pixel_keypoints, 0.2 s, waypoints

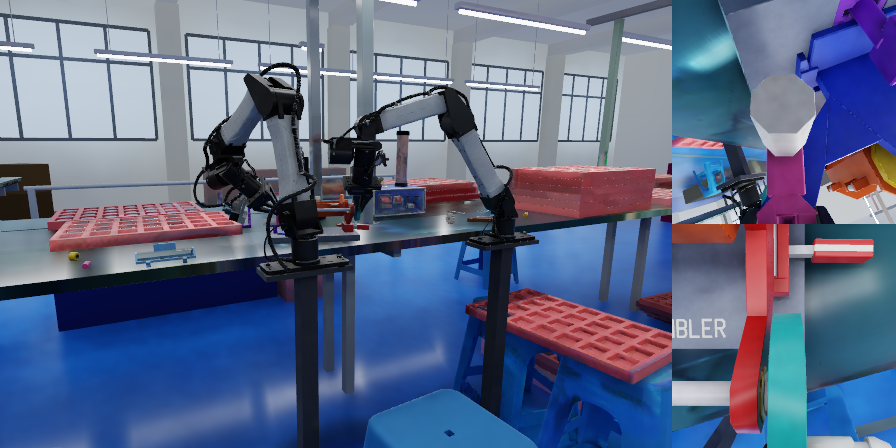R 67 -46 1230, -7 85 53, 99 -2 16, 10. L -171 -42 1222, 65 58 50, -15 -54 83, 23. Camera 288, 0 -98 -18

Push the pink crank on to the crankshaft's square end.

R528421500521476501527476499 L412440500443476492443481507
